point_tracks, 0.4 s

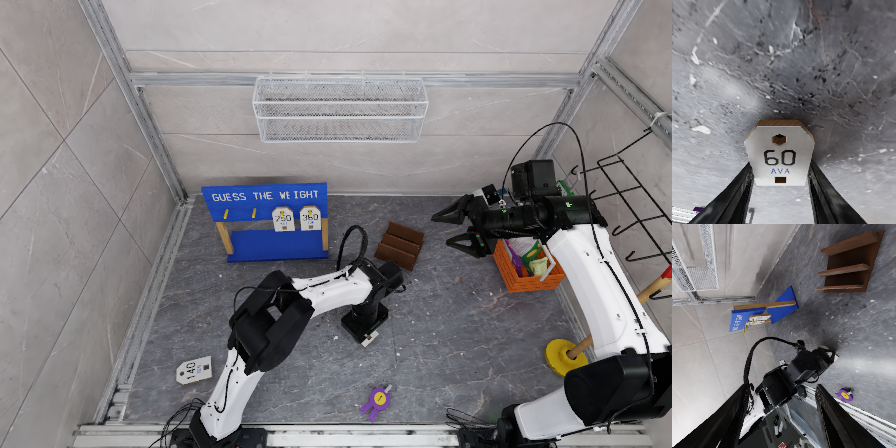R 228 11 744, -71 11 69, 53 73 43, 64. L 73 276 912, 5 68 73, 73 -52 44, 51. Camera 891, 1 -64 -77
0: (505.4, 223.2, 0.661)
1: (437.2, 214.4, 0.726)
2: (453.2, 243.7, 0.762)
10: (365.1, 308.2, 0.824)
11: (373.9, 322.9, 0.928)
12: (354.6, 341.1, 0.897)

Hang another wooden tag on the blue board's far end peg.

0: (505.4, 223.2, 0.661)
1: (437.2, 214.3, 0.726)
2: (453.3, 243.8, 0.763)
10: (365.3, 304.0, 0.808)
11: (368.7, 324.7, 0.903)
12: (360.5, 332.4, 0.890)
